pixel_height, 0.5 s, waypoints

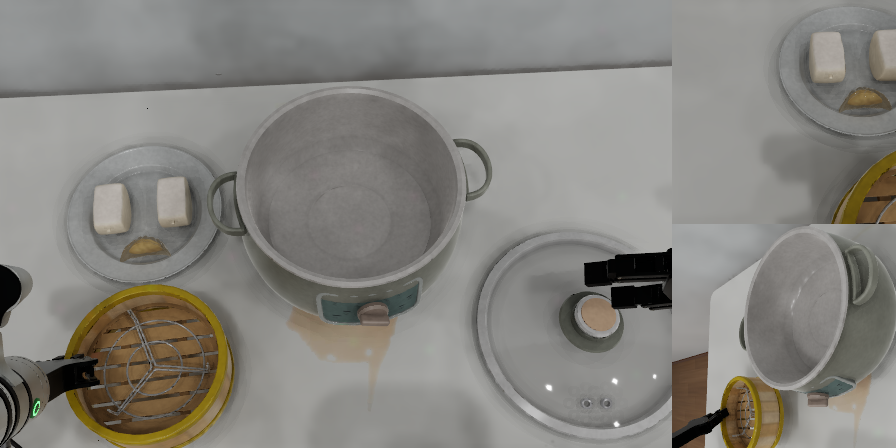R 234 556 214, -80 59 13, 59 81 0, 62. L -267 702 186, -5 91 42, 100 1 10, 10. Camera 796, 0 90 44, 100 0 0

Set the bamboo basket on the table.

R616286240500500500501 L078373072500501500490
